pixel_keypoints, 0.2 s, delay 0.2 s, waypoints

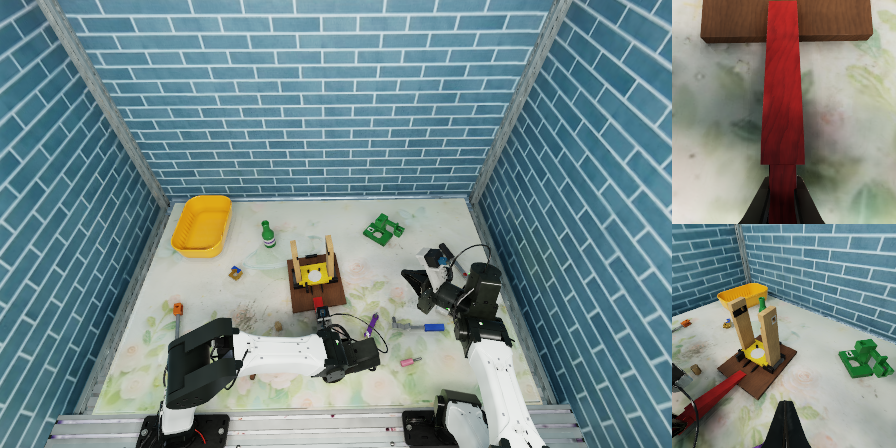R 168 121 793, -70 -34 63, 69 -54 48, 0. L -25 325 869, -10 15 98, 98 -14 12, 16. Camera 914, 0 -64 -77

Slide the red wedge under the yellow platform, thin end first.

R616611498567579499572571499 L494699499495681498488682501
